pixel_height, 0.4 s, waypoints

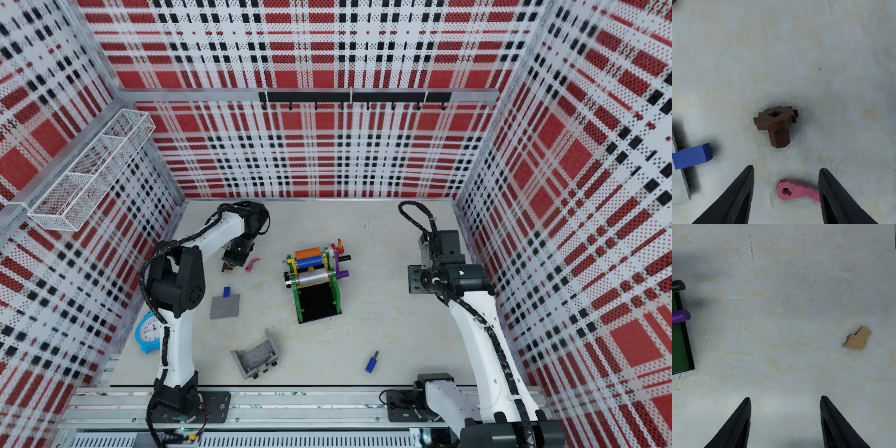R 225 677 381, -1 87 50, 100 0 1, 50. L -339 814 538, -46 88 10, 15 -3 99, 47. Camera 879, 0 76 65, 100 0 0

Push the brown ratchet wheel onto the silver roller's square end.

R422280202500500500501 L234260052498476508499
